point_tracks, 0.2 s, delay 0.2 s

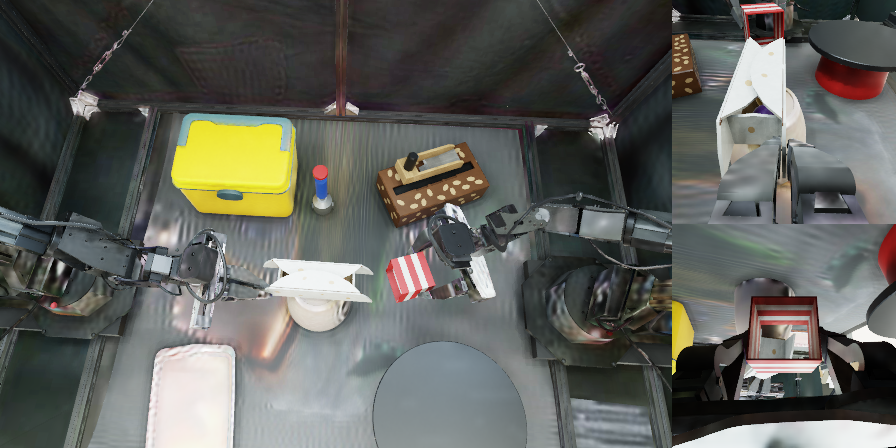R 133 83 741, -70 45 56, 27 89 -37, 59. L -116 111 748, 91 22 34, -7 91 -41, 3. Camera 871, 0 -37 -93
0: (481.1, 243.5, 0.674)
1: (409.0, 252.6, 0.755)
2: (425.2, 296.9, 0.726)
10: (192.3, 277.8, 0.707)
11: (265.1, 297.7, 0.743)
12: (266.9, 284.4, 0.753)

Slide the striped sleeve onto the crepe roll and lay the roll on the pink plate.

0: (471.3, 247.7, 0.682)
1: (402.3, 255.2, 0.764)
2: (413.0, 293.9, 0.738)
10: (192.3, 277.7, 0.707)
11: (265.2, 296.8, 0.744)
12: (266.8, 285.1, 0.752)
